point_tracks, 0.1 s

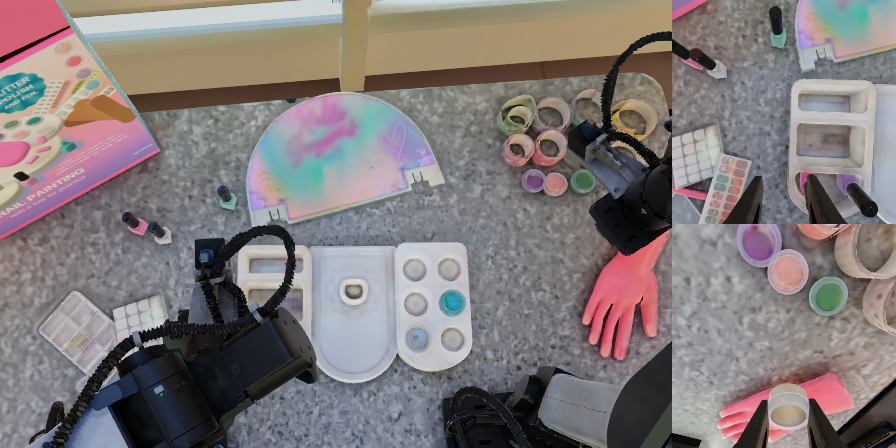R 338 -1 766, 2 21 98, 82 -56 10, 27. L -123 102 707, -6 -28 96, 100 -4 5, 31. Camera 815, 0 -25 -97
0: (661.9, 197.7, 0.648)
1: (599.2, 233.6, 0.763)
2: (629.2, 212.2, 0.768)
10: (212.2, 368.5, 0.592)
11: (248.7, 314.2, 0.709)
12: (202.9, 316.4, 0.706)

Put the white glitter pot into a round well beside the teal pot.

0: (636.9, 220.4, 0.625)
1: (573.1, 248.1, 0.741)
2: (604.5, 235.0, 0.744)
10: (197.7, 329.6, 0.587)
11: (246.3, 297.9, 0.705)
12: (201.4, 285.5, 0.704)
